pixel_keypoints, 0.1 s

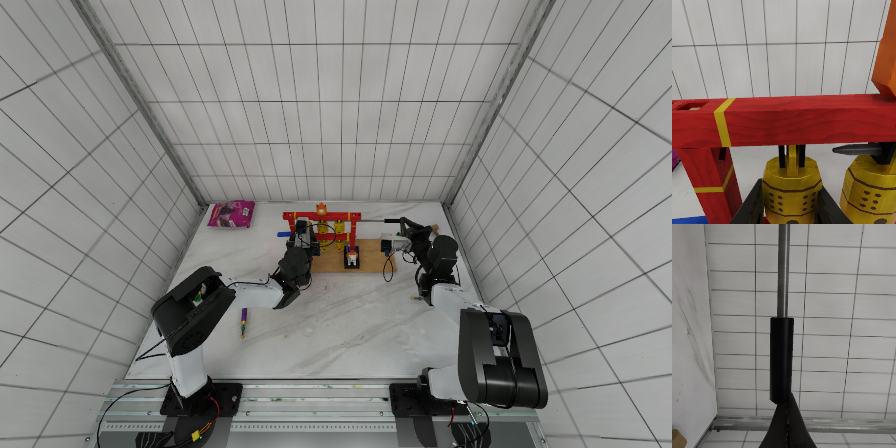R 215 -12 743, -29 -73 61, -2 -64 -77, 0. L -97 13 782, 3 -77 64, 100 3 -1, 36. Camera 794, -1 -64 -77

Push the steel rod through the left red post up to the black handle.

R585540502563498501564492501 L467552500477506500465505500
